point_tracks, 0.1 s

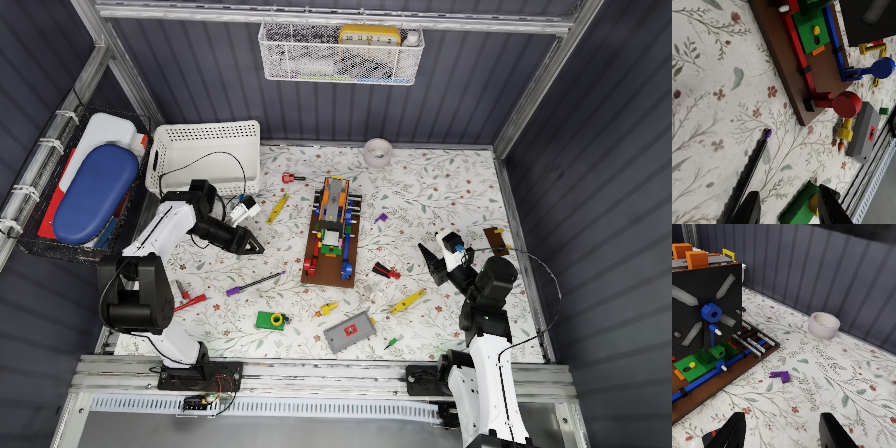R 226 45 864, -49 -64 59, 84 -53 12, 46. L -210 64 945, 68 40 62, 64 10 -76, 36. Camera 981, 2 -48 -88
0: (466.3, 279.6, 0.793)
1: (419.6, 250.1, 0.860)
2: (441.9, 235.3, 0.868)
10: (214.7, 230.8, 0.871)
11: (260.6, 250.4, 0.924)
12: (250.4, 247.2, 0.967)

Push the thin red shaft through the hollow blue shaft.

0: (472.7, 285.9, 0.790)
1: (426.3, 254.6, 0.857)
2: (448.4, 243.2, 0.873)
10: (209.1, 236.3, 0.849)
11: (249.7, 262.3, 0.914)
12: (238.8, 255.0, 0.952)
